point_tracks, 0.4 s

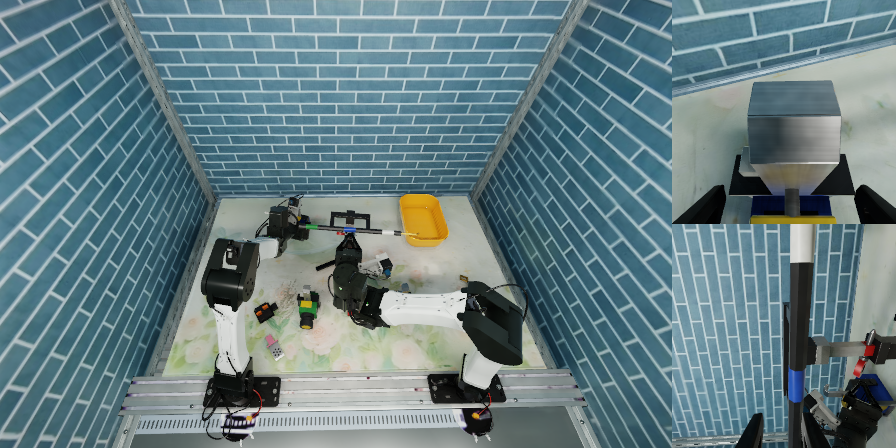R 39 45 768, 10 -75 65, -1 65 76, 27. L -145 -9 1055, 24 -30 92, 96 23 -18, 88. Camera 877, 1 -64 -77
0: (347.0, 278.1, 0.690)
1: (350.4, 235.1, 0.750)
2: (349.6, 245.2, 0.786)
10: (285.1, 232.1, 0.944)
11: (311.3, 225.1, 1.045)
12: (285.1, 218.5, 1.064)

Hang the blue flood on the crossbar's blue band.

0: (347.0, 278.2, 0.690)
1: (350.4, 235.1, 0.751)
2: (349.6, 245.2, 0.786)
10: (286.4, 231.0, 0.955)
11: (312.3, 223.9, 1.056)
12: (286.2, 217.7, 1.075)
